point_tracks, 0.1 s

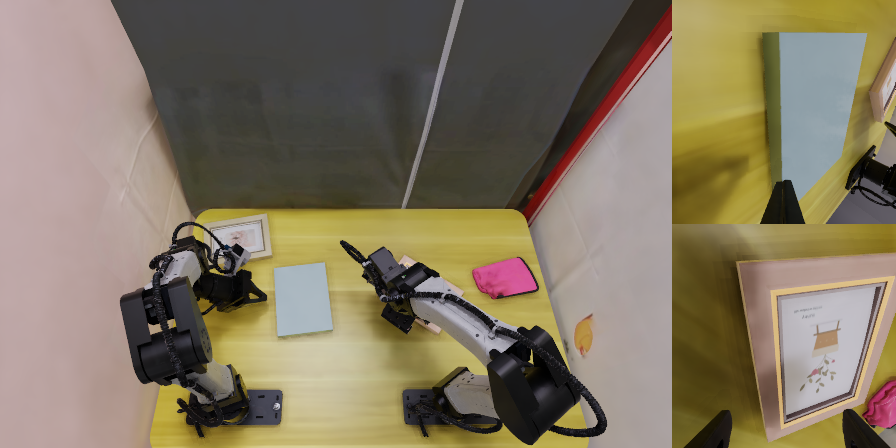R 172 184 942, 25 25 93, 57 -82 7, 70. L -173 171 963, 70 29 65, 70 -44 -56, 0. Camera 966, 0 -51 -86
0: (406.4, 300.1, 0.830)
1: (400.3, 320.7, 0.939)
2: (422.3, 288.1, 0.945)
10: (216.3, 287.6, 0.885)
11: (264.5, 295.9, 0.958)
12: (259.4, 298.8, 0.969)

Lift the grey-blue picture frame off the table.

0: (407.1, 298.8, 0.822)
1: (399.4, 319.8, 0.931)
2: (422.1, 287.4, 0.938)
10: (216.3, 287.6, 0.885)
11: (264.5, 295.8, 0.958)
12: (259.4, 298.7, 0.969)
